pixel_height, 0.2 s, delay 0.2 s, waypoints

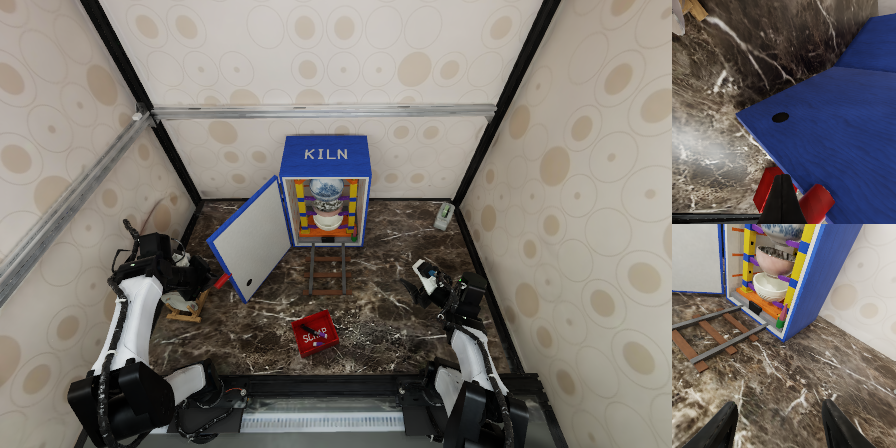R 223 744 427, -56 28 78, 74 -24 62, 60. L -340 714 397, 38 81 45, 55 -58 60, 0. Camera 907, 0 77 64, 100 0 0

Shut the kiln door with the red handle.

R412274164499499499501 L233291189502496495500
